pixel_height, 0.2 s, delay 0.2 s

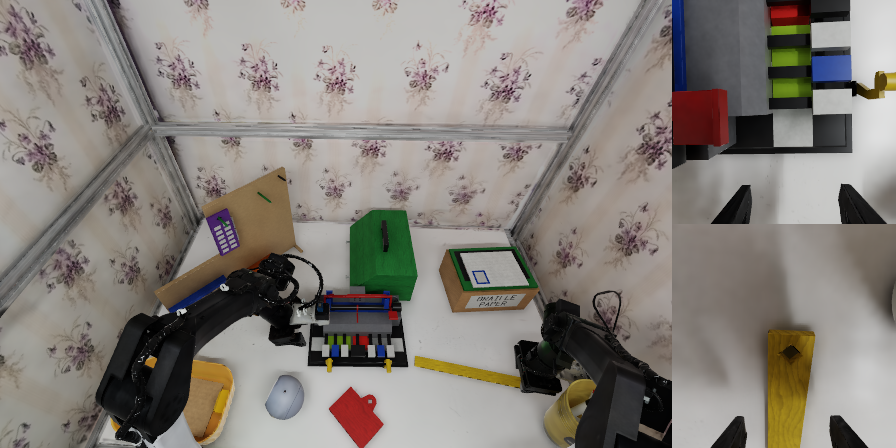R 443 815 273, 0 100 1, -17 1 -99, 47. L -90 774 369, 44 90 0, -2 1 -100, 53. Camera 851, 0 72 70, 100 1 0

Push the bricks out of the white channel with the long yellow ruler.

R520382018500500500501 L302333078500500500501
